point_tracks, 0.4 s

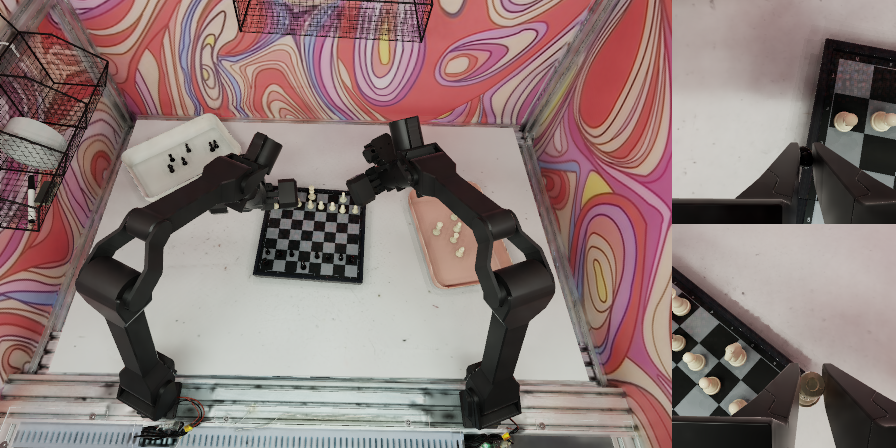R 86 -109 920, -37 -7 93, 83 -48 30, 9. L -180 -51 915, -7 9 99, 99 -8 7, 5. Camera 848, 2 -51 -86
0: (400.1, 174.3, 0.809)
1: (368.1, 179.7, 0.916)
2: (378.3, 174.1, 0.924)
10: (250.1, 193.3, 0.796)
11: (263.3, 201.3, 0.916)
12: (252.3, 202.2, 0.914)

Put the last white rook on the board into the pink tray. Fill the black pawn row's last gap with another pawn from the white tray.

0: (453.7, 184.6, 0.822)
1: (418.7, 185.8, 0.931)
2: (425.5, 182.3, 0.937)
10: (285.2, 231.2, 0.755)
11: (297.0, 234.8, 0.874)
12: (287.9, 234.3, 0.874)
